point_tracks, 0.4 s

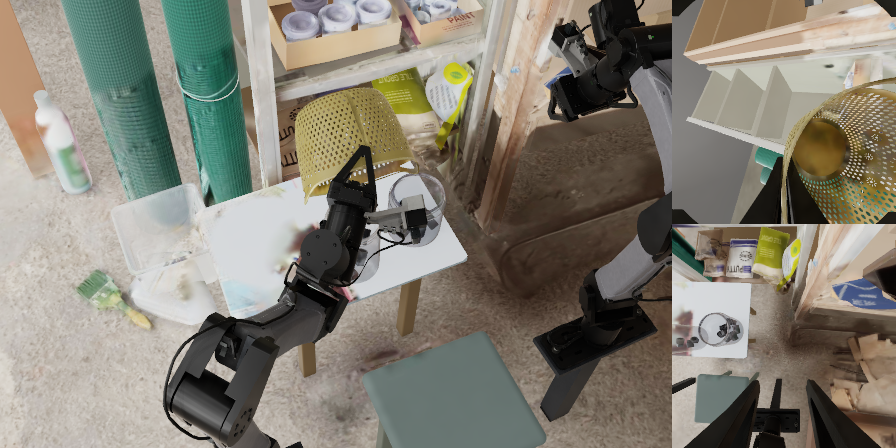R 387 -196 1307, -21 20 96, 91 -32 26, 50. L 43 -102 1156, 26 -95 19, 6 21 98, 5. Camera 1566, 0 -60 -80
0: (604.5, 80.2, 1.192)
1: (548.8, 113.2, 1.297)
2: (583.3, 101.6, 1.316)
10: (343.6, 231.8, 1.134)
11: (364.9, 157.8, 1.168)
12: (364.6, 152.8, 1.144)

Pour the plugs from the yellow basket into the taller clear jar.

0: (604.5, 80.2, 1.192)
1: (548.6, 113.2, 1.297)
2: (583.4, 101.5, 1.316)
10: (348.3, 250.8, 1.158)
11: (371.2, 178.2, 1.191)
12: (371.6, 174.7, 1.172)
